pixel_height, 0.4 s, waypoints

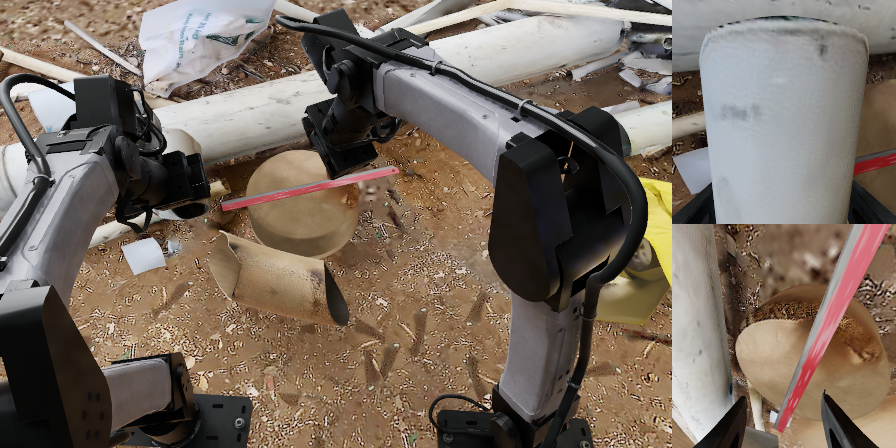R -15 565 484, -27 93 26, 45 36 -81, 51. L -231 576 428, 10 87 49, 96 -21 18, 82. Camera 699, 0 84 54, 100 0 0

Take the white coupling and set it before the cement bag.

R331148153522469517510 L205167150503524460493
